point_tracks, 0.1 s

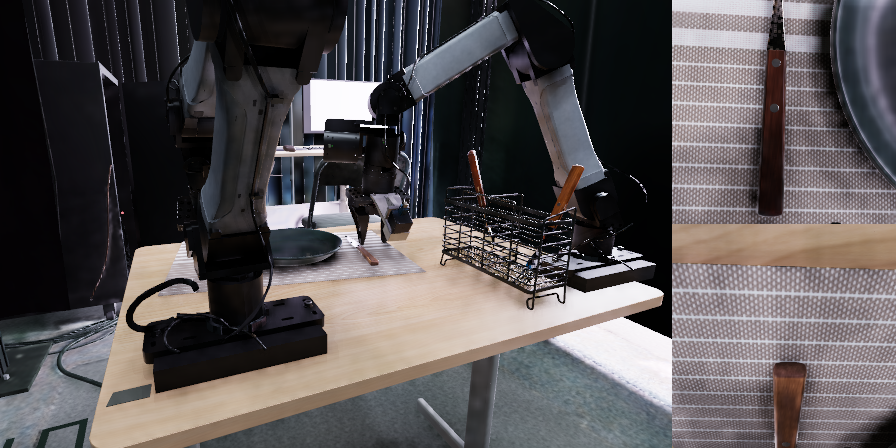R 69 25 717, -5 91 42, -96 7 -26, 42. L -195 38 637, -11 72 69, 96 -10 26, 41. Camera 249, 0 -97 -24
0: (379.1, 175.9, 0.666)
1: (388.3, 235.9, 0.725)
2: (357.2, 238.4, 0.709)
10: (211.3, 190.9, 0.555)
11: (238.2, 244.6, 0.645)
12: (200.0, 248.7, 0.629)

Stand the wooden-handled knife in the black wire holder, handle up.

0: (379.4, 176.6, 0.666)
1: (388.7, 236.4, 0.725)
2: (357.8, 239.1, 0.709)
10: (207.5, 193.5, 0.556)
11: (233.9, 243.5, 0.652)
12: (195.8, 246.2, 0.637)
